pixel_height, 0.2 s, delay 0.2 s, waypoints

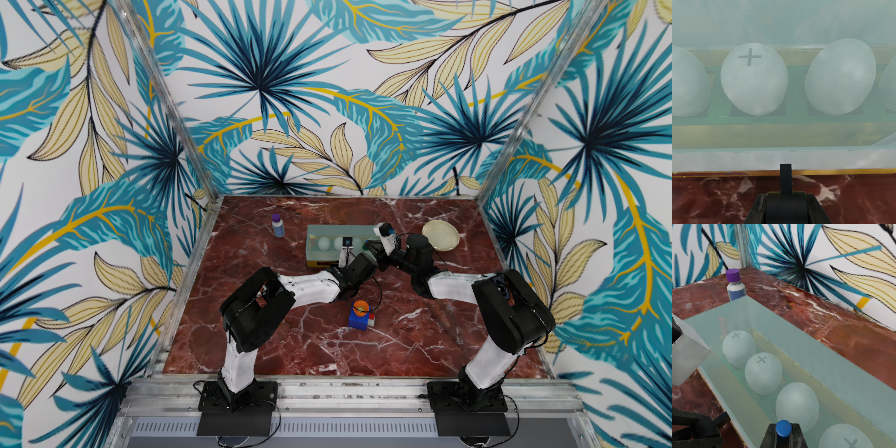R 115 750 511, -71 28 65, 68 4 73, 7. L 42 820 476, 1 65 76, 100 0 -1, 20. Camera 889, 1 78 62, 100 -1 0

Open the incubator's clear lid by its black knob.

R372227229508498504496 L346265069500500500496
